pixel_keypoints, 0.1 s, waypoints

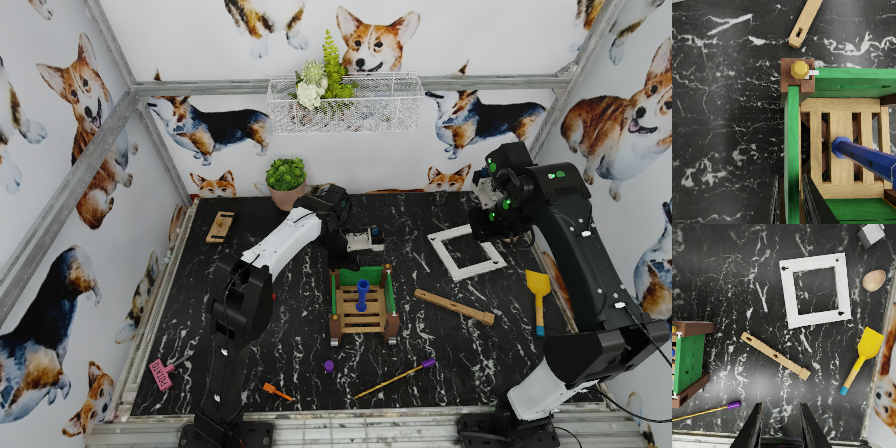R 318 21 754, 1 34 94, 99 -15 5, 27. L 51 106 902, 50 57 65, 3 74 -67, 19. Camera 891, -1 -64 -76

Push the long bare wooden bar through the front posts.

R668492518632528511654518516 L488513470513559476513545470
